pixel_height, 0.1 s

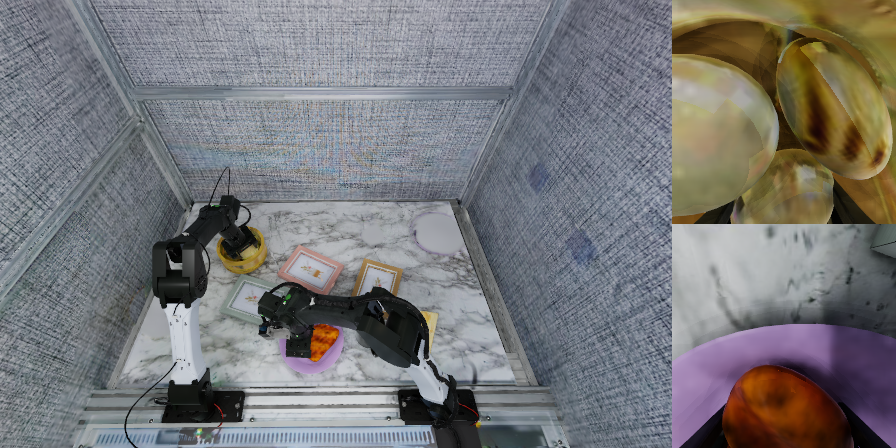R -101 876 290, -1 100 0, 4 1 100, 76. L -320 859 604, 15 98 16, 77 -22 60, 53. Camera 896, 0 76 65, 100 0 0

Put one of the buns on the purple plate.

R303342021500500499464 L247248056501500500467
